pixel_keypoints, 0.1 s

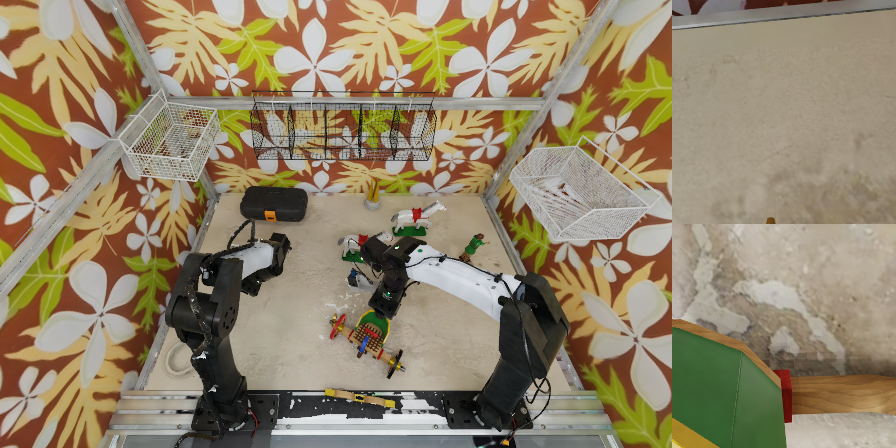R 121 247 722, -14 78 62, 52 -47 71, 4. L -306 186 824, -73 38 56, 12 -75 65, 19. Camera 799, 0 -63 -78

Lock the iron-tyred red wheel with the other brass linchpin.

R556593500543637504545631496 L416580428396591429392600441
